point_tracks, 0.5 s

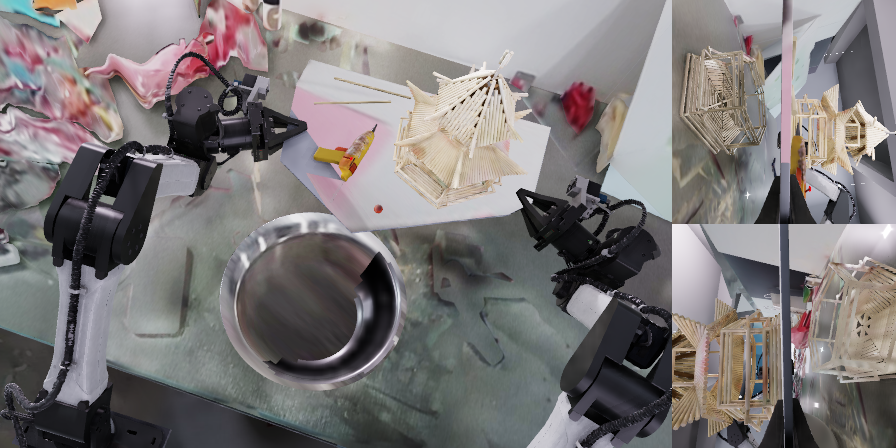R 325 -49 868, -67 -70 25, -5 38 92, 5. L -63 -170 880, 97 -15 19, 13 -36 -92, 5. Camera 859, 12 -47 -87
0: (577.5, 244.7, 0.837)
1: (525.6, 192.8, 0.856)
2: (519.9, 199.0, 0.879)
10: (231.3, 135.4, 0.857)
11: (300.5, 123.9, 0.868)
12: (299.7, 131.5, 0.891)

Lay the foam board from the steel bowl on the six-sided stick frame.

0: (583.9, 223.0, 0.905)
1: (535.3, 175.8, 0.931)
2: (530.4, 181.8, 0.949)
10: (264.6, 117.4, 0.931)
11: (327.8, 109.4, 0.948)
12: (326.5, 116.5, 0.966)
